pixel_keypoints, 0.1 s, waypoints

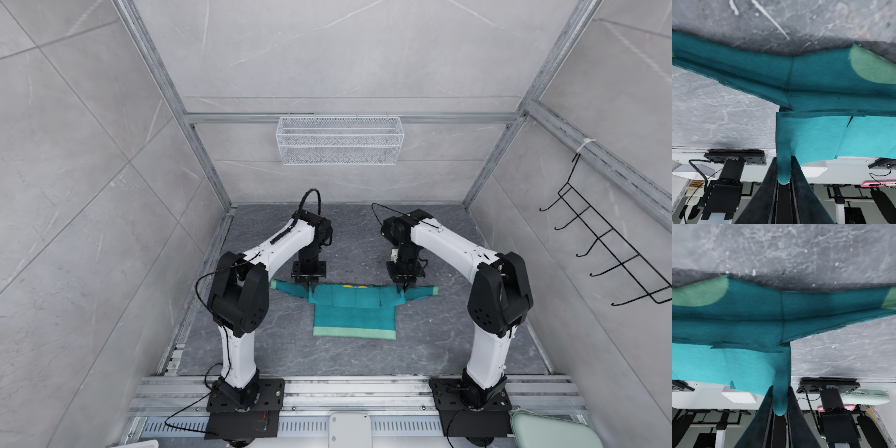R 205 204 722, 1 86 51, 100 -2 2, 11. L -80 205 723, -1 86 50, 100 0 3, 11. Camera 799, 0 -64 -77

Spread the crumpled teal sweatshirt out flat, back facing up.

R571550485563595487569596487 L473550488478595489472595489
